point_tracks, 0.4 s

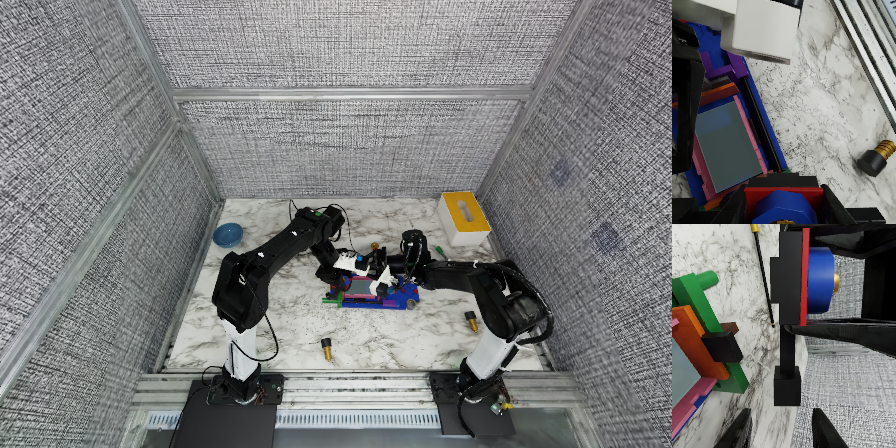R 76 135 876, -95 11 28, -26 -79 -55, 37. L 28 171 821, 47 76 44, -41 63 -66, 41. Camera 897, -1 -64 -77
0: (399.0, 264.3, 0.842)
1: (362.1, 273.3, 0.892)
2: (358.3, 260.4, 0.860)
10: (325.4, 252.9, 0.768)
11: (341.3, 290.3, 0.800)
12: (349.2, 274.3, 0.841)

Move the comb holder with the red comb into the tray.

0: (399.3, 264.3, 0.840)
1: (362.2, 273.4, 0.889)
2: (358.5, 260.4, 0.857)
10: (325.6, 253.2, 0.770)
11: (341.8, 290.0, 0.803)
12: (349.2, 275.1, 0.841)
